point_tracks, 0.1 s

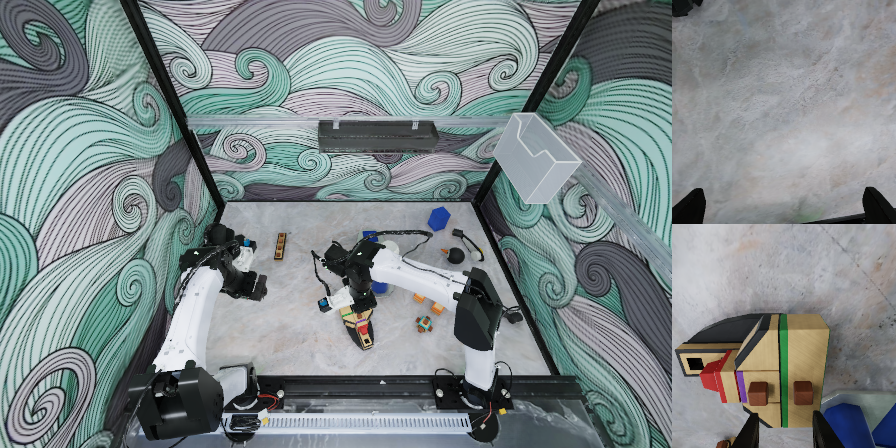R 63 239 800, 1 66 75, -31 -71 63, 31. L -250 183 766, 4 45 89, 99 13 -11, 98. Camera 869, 0 -66 -75
0: (359.7, 285.5, 0.710)
1: (360.8, 313.5, 0.784)
2: (354.6, 298.0, 0.816)
10: (230.4, 277.4, 0.659)
11: (267.0, 292.4, 0.760)
12: (227.3, 285.9, 0.773)

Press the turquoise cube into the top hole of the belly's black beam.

0: (361.0, 285.3, 0.701)
1: (361.1, 313.3, 0.776)
2: (355.0, 297.7, 0.807)
10: (230.4, 277.4, 0.659)
11: (267.1, 292.4, 0.760)
12: (227.2, 285.9, 0.773)
